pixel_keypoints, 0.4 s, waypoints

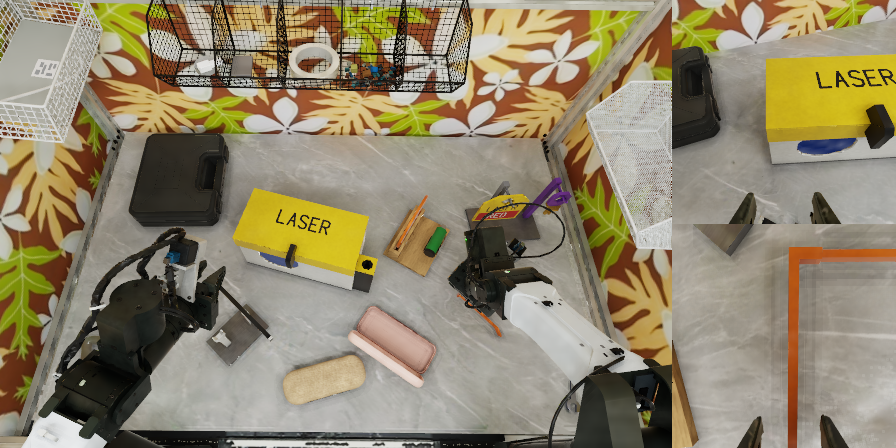R 280 127 830, 13 12 98, 71 68 -18, 35. L -207 77 660, 27 -51 81, 95 29 -13, 32. Camera 834, 1 -46 -89

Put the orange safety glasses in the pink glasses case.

R646594505629588500636598507 L332647502390575502363563501
